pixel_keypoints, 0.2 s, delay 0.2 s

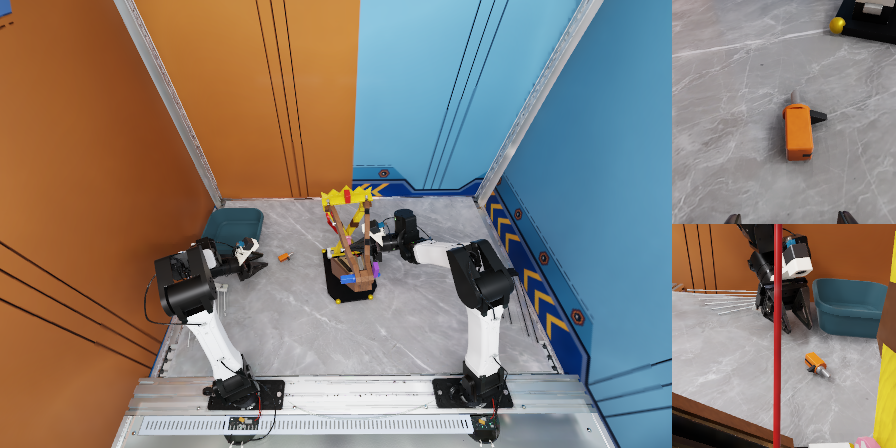R 53 76 897, -99 14 9, -6 -79 60, 1. L -264 130 986, 77 -8 63, 50 68 -53, 44. Camera 876, -1 -64 -76

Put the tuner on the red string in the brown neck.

R553528500516537503516533497 L393565500430564498425547494
